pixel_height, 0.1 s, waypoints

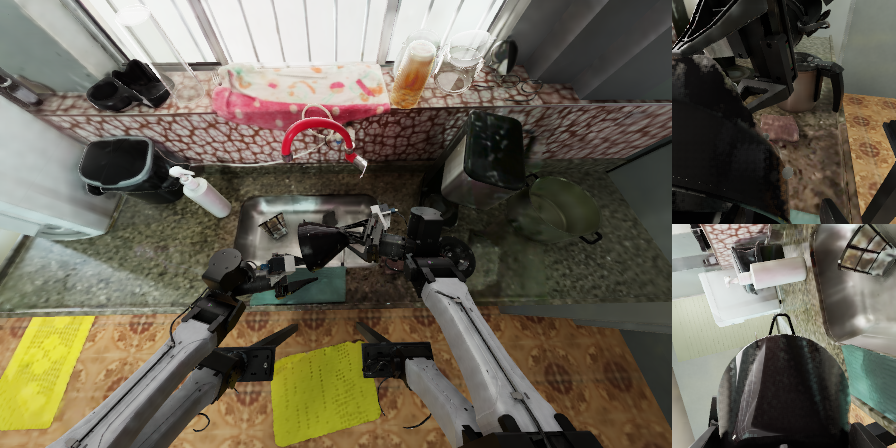R 34 464 155, -93 25 28, 20 96 -19, 72. L -55 486 74, 96 19 21, 22 -2 -98, 43. Camera 675, 1 92 38, 100 -1 0

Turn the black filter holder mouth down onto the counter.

R348237211500500500494 L297271193500500500500
